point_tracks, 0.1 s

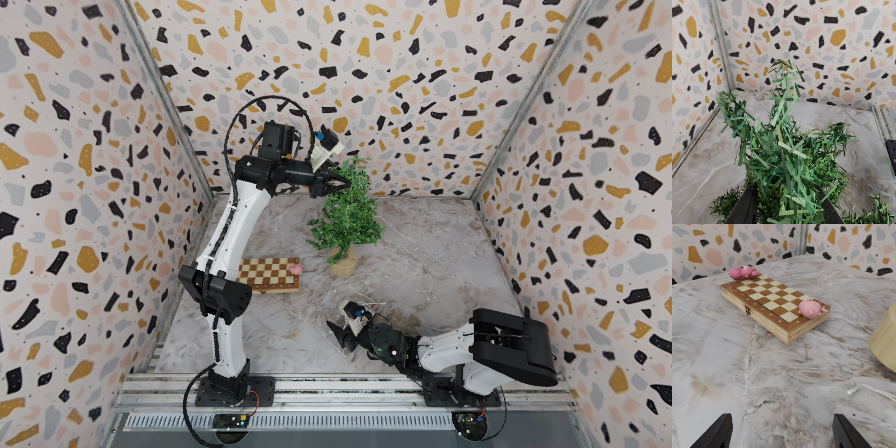R 4 261 791, -74 -32 60, 65 -58 49, 64. L 22 -110 684, 93 7 36, 20 72 -66, 28. Camera 873, 4 -64 -77
0: (371.6, 339.7, 0.720)
1: (327.6, 326.9, 0.771)
2: (346.7, 305.0, 0.812)
10: (297.4, 172.7, 0.641)
11: (347.3, 185.6, 0.668)
12: (343.0, 173.5, 0.700)

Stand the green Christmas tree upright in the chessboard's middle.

0: (371.3, 340.4, 0.714)
1: (326.4, 327.8, 0.762)
2: (345.5, 305.4, 0.805)
10: (279.0, 173.2, 0.608)
11: (329.6, 176.6, 0.657)
12: (326.7, 171.5, 0.669)
